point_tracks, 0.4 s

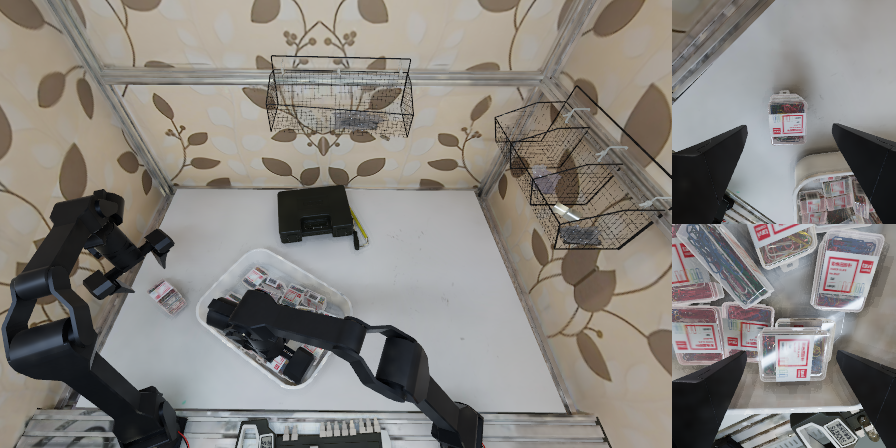R -135 308 696, 3 65 76, 86 37 -35, 86. L -468 132 751, 2 63 78, 61 -62 49, 79. Camera 791, 0 -64 -77
0: (266.5, 339.4, 0.605)
1: (259.7, 346.3, 0.715)
2: (296.2, 370.5, 0.678)
10: (119.3, 250.1, 0.657)
11: (164.9, 263.6, 0.775)
12: (128.3, 292.0, 0.726)

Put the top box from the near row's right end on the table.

0: (267.1, 340.2, 0.609)
1: (260.2, 347.0, 0.719)
2: (296.4, 371.2, 0.682)
10: (119.4, 250.0, 0.658)
11: (164.9, 263.6, 0.775)
12: (128.4, 291.9, 0.726)
